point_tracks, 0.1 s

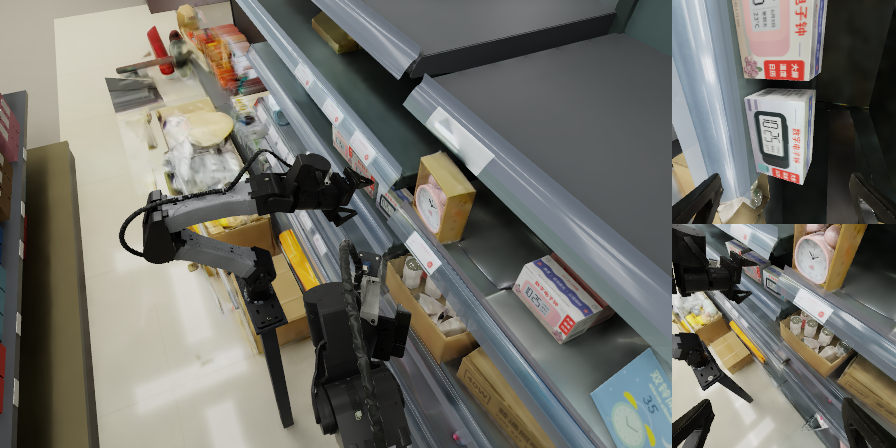R 49 123 680, 24 -28 93, 96 19 -19, 92. L 60 -64 1074, 80 -3 60, 38 -75 -54, 92. Camera 823, 0 -68 -73
0: (351.3, 346.1, 0.568)
1: (332.7, 296.1, 0.691)
2: (403.9, 312.5, 0.669)
10: (319.9, 197.2, 1.003)
11: (370.3, 179.0, 1.044)
12: (351.5, 215.1, 1.105)

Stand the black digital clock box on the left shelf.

done
